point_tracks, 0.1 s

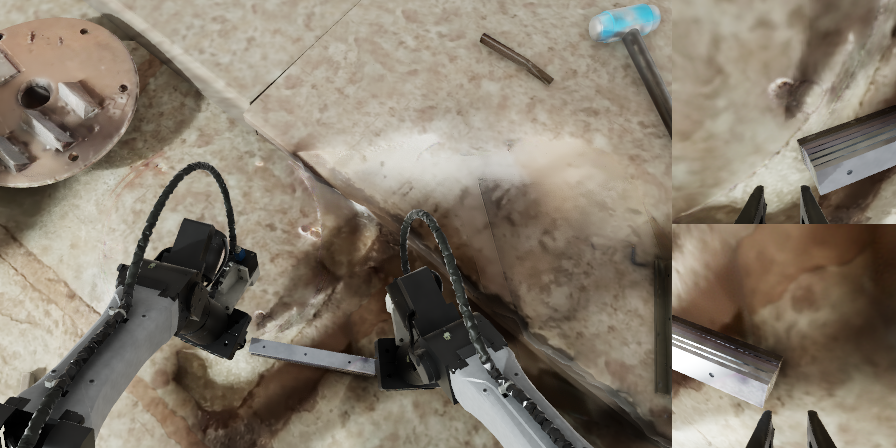R 79 208 838, -28 34 90, 96 3 28, 23. L -150 168 860, 23 41 88, 89 28 -36, 23. Camera 904, 0 -38 -93
0: (426.5, 359.0, 0.730)
1: (377.3, 370.9, 0.832)
2: (405.3, 369.7, 0.844)
10: (196.9, 316.6, 0.754)
11: (245.2, 344.4, 0.852)
12: (220.7, 334.1, 0.868)

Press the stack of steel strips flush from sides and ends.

0: (425.6, 354.6, 0.711)
1: (367.0, 373.0, 0.807)
2: (412.7, 356.8, 0.833)
10: (196.6, 314.3, 0.732)
11: (253.1, 352.7, 0.821)
12: (219.2, 323.6, 0.853)
